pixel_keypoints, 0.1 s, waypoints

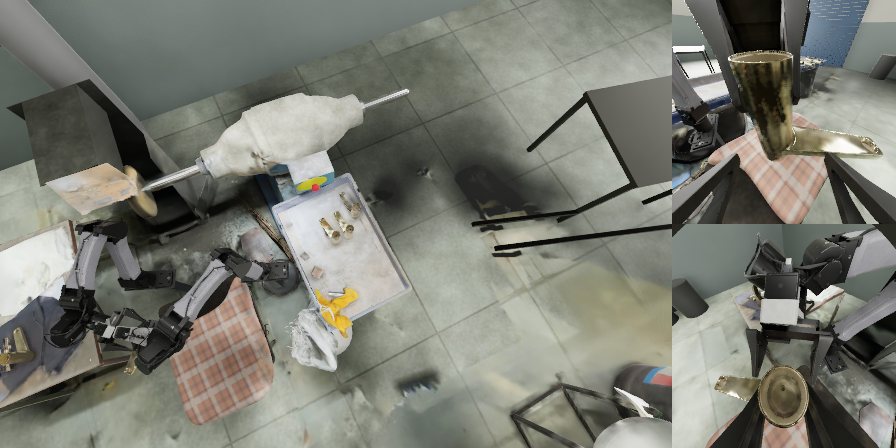R -632 354 1029, -89 5 46, 15 -91 39, 38. L -671 372 1084, 91 39 14, -33 89 -33, 92. Camera 1336, 1 -30 -95

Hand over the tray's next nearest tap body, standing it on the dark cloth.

R313671475284670474287660461 L264646496295685498308639491
